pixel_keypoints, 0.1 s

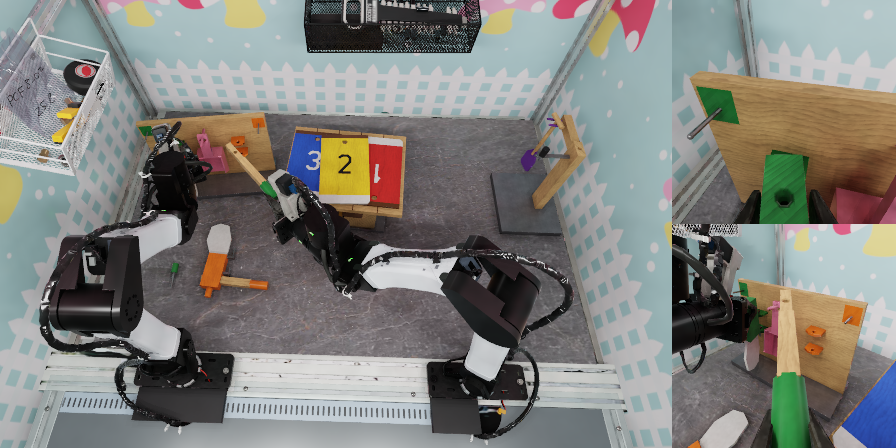R -127 -57 826, -67 -59 46, 74 -58 33, 18. L -365 -163 937, -33 -67 66, 94 -30 16, 28. Camera 922, 0 -48 -87

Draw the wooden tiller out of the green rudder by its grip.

R475511500434462504441454496 L345442500355389502328400499
